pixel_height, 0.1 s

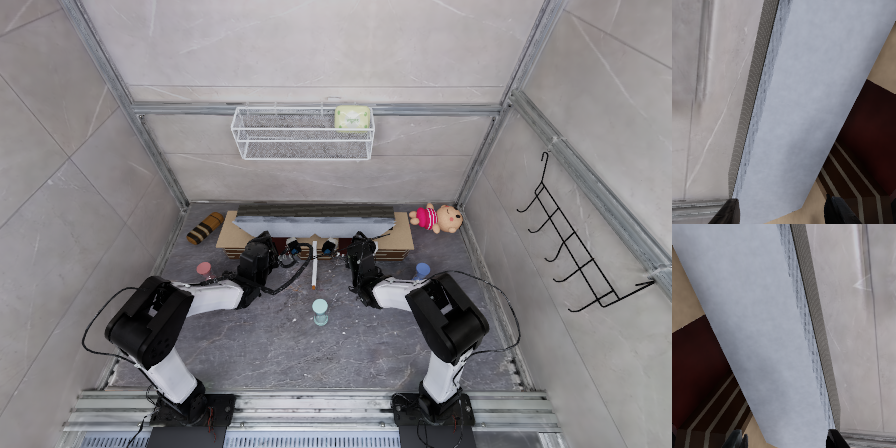R 76 746 571, 0 28 96, 27 -92 27, 42. L -213 746 572, 0 29 96, 26 92 -28, 43. Camera 888, 0 76 65, 100 0 0

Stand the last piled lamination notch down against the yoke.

R368247180495502498501 L258246180494499501499
